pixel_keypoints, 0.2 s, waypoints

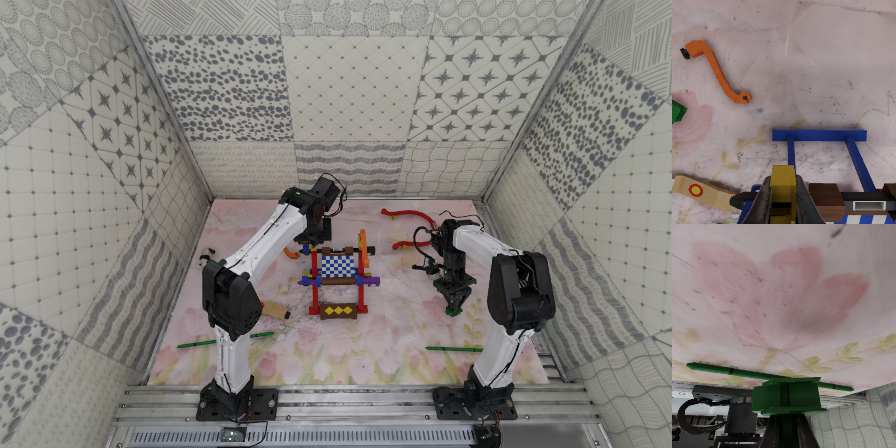R 350 241 846, 16 91 39, 92 -28 28, 14. L -66 43 855, -2 34 94, 100 -2 3, 16. Camera 881, 0 -64 -77

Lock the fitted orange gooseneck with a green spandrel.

R616570461606619484611615483 L476503499482522499476522500
